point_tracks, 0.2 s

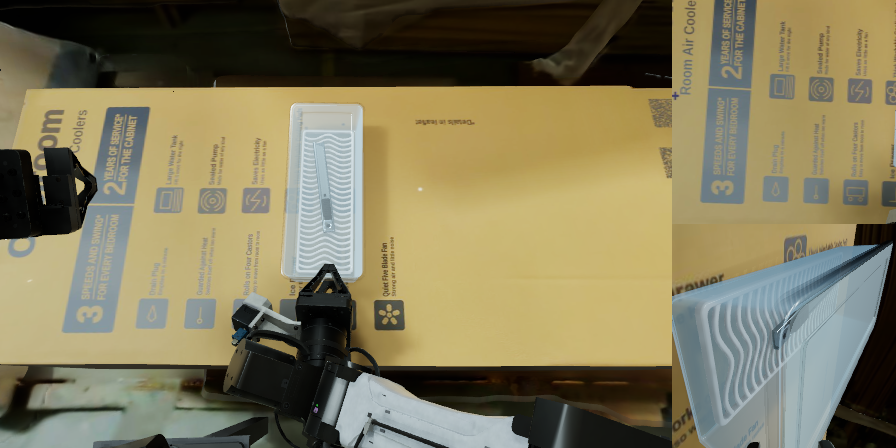R -9 75 639, 7 -66 75, -2 -75 -66, 27. L -274 -32 423, 0 -15 99, 100 -5 -1, 95. Camera 701, 0 -33 -94
0: (321.4, 354.3, 0.549)
1: (329.8, 289.8, 0.654)
2: (328.9, 266.8, 0.624)
10: (-83.4, 201.7, 0.304)
11: (97.1, 185.1, 0.422)
12: (-27.7, 191.6, 0.424)

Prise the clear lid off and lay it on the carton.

0: (318.5, 352.9, 0.548)
1: (324.6, 283.5, 0.646)
2: (324.4, 273.5, 0.633)
